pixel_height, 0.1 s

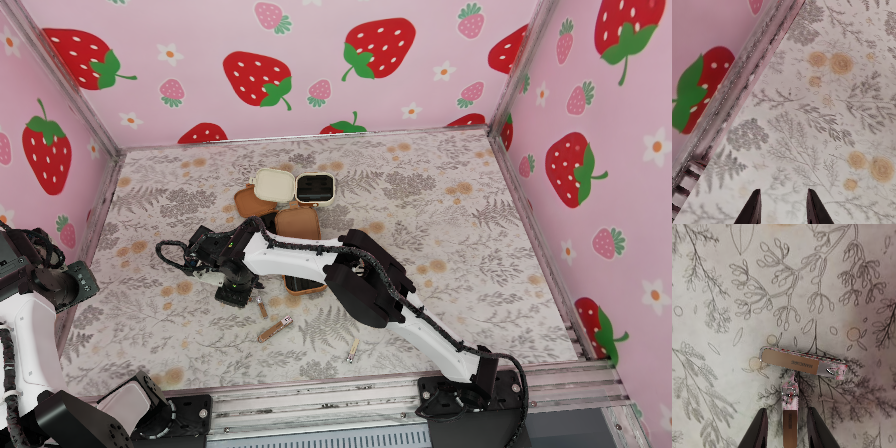R -245 820 363, -29 95 7, 22 -1 98, 27. L -515 687 321, -28 85 45, 85 0 53, 29. Camera 849, -2 83 56, 100 2 0

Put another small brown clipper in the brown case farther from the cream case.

R237293021500500501501 L079287162500500500501
